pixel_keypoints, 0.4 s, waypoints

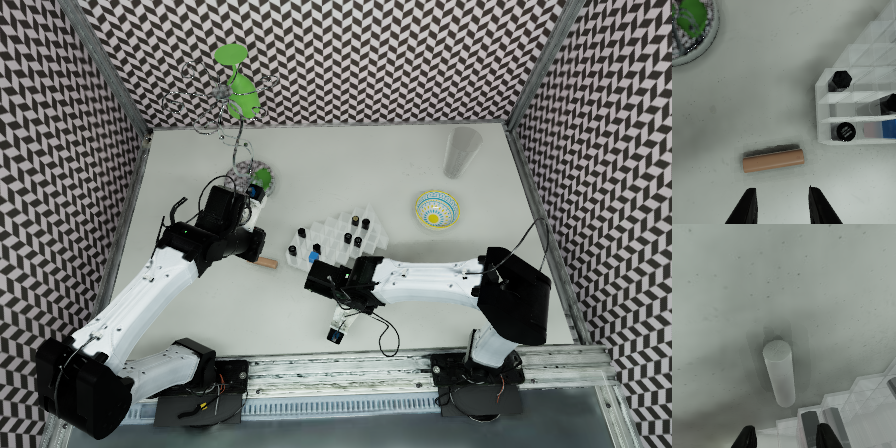R 41 154 921, 0 12 99, -91 -41 5, 33. L -178 29 876, 22 -2 98, 92 34 -20, 29. Camera 933, 0 -50 -86

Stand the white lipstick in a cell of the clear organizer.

R512609530527614522503600528 L394524500429524501412515499
